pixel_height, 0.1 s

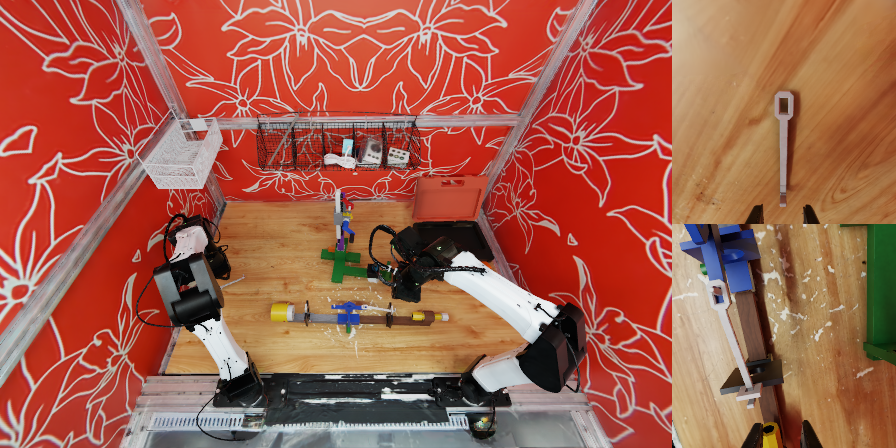R 163 724 360, -26 96 9, 21 -4 98, 20. L -388 813 473, 5 100 3, -52 0 86, 23. Camera 881, -1 76 65, 100 1 0

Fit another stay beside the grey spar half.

R396292157500500500501 L225275069499500499499
